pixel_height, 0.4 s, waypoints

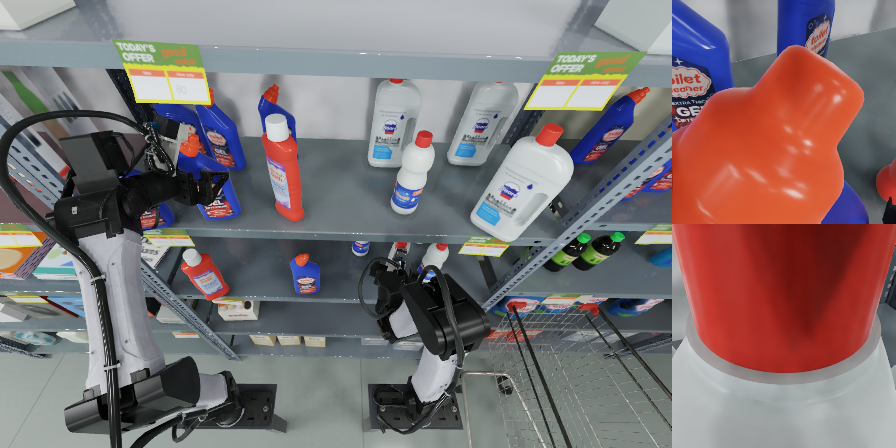R 206 740 449, 32 22 92, 95 -1 -32, 92. L -263 375 441, 38 36 85, 91 -1 -41, 92. Camera 898, 2 78 63, 100 -2 0

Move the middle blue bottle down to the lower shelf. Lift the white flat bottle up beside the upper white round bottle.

R396262157500499500496 L204170524500499501496
